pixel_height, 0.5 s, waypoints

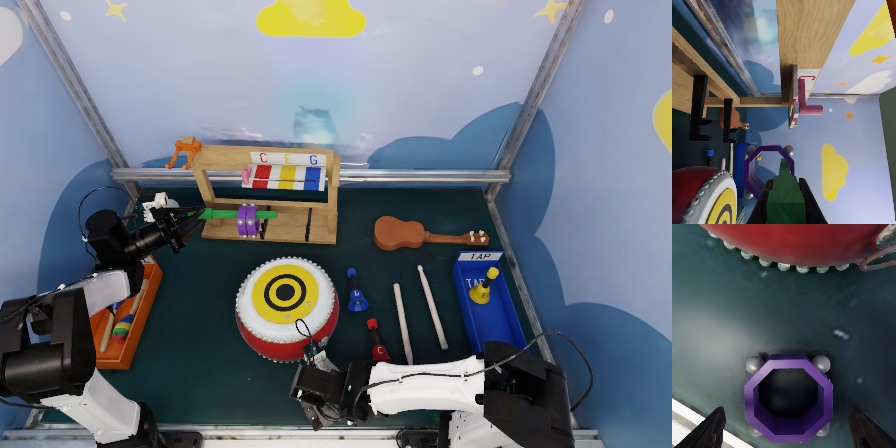R -4 858 233, -19 94 28, 84 0 55, 87. L -297 643 557, 80 0 61, 0 -100 0, 18. Camera 893, 1 77 64, 100 -1 0

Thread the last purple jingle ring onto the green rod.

R328394020501499501499 L201214251500500500482
